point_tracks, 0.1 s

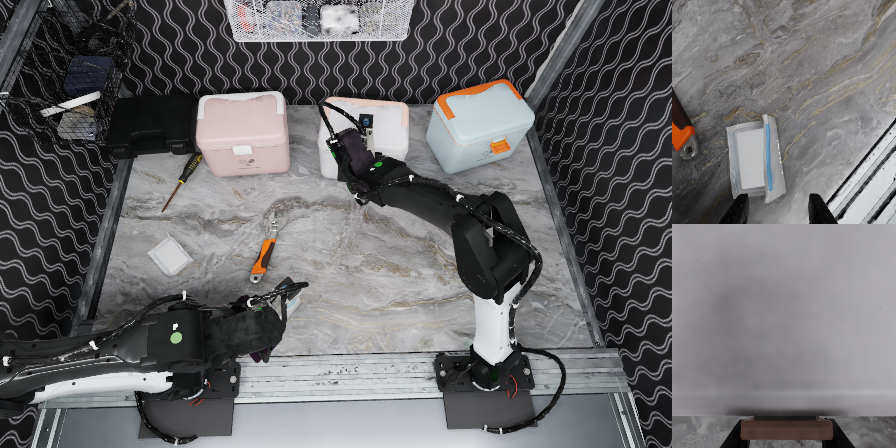R 61 -152 948, 7 -37 93, 100 9 -4, 43. L -116 177 763, 36 -3 93, 67 70 -24, 38. Camera 897, 1 -46 -89
0: (361.2, 172.9, 0.837)
1: (348.5, 158.9, 0.949)
2: (374.8, 161.1, 0.947)
10: (238.2, 334.8, 0.651)
11: (285.1, 328.5, 0.756)
12: (265.8, 305.3, 0.770)

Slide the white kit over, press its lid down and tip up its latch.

0: (376.2, 192.6, 0.814)
1: (363.0, 177.2, 0.926)
2: (385.4, 178.8, 0.925)
10: (244.6, 320.5, 0.655)
11: (292.0, 318.7, 0.757)
12: (273.9, 294.4, 0.773)
